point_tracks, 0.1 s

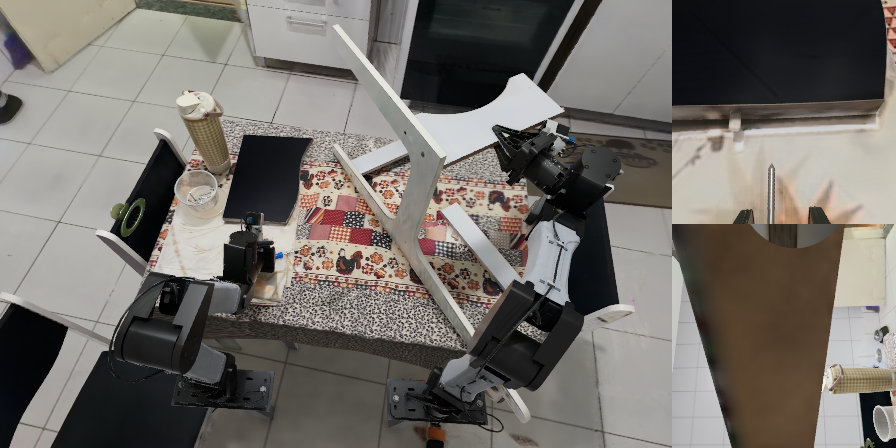R 303 -171 757, -62 -70 35, -6 49 87, 13. L -189 47 1015, 8 -41 91, 100 9 -4, 25. Camera 925, 1 -49 -87
0: (547.9, 174.9, 0.715)
1: (500.0, 127.0, 0.742)
2: (492.9, 139.1, 0.771)
10: (248.4, 266.2, 0.905)
11: (270.3, 243.2, 1.014)
12: (252.6, 241.6, 1.016)

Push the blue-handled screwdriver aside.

0: (547.8, 174.9, 0.715)
1: (498.5, 129.6, 0.748)
2: (494.2, 136.9, 0.766)
10: (248.6, 266.2, 0.906)
11: (270.1, 244.2, 1.016)
12: (252.4, 242.6, 1.017)
